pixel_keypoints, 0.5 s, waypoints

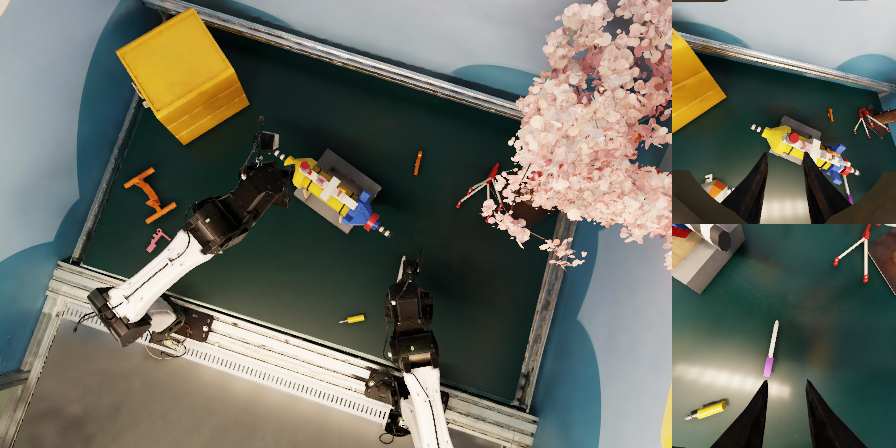R 171 158 1283, 15 -35 92, 99 4 -14, 38. L -112 -116 1143, 34 -55 76, 94 21 -26, 39. Camera 1404, 0 -13 -99

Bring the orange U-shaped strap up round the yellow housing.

R554679559548622543568629548 L379460507416411505391419514
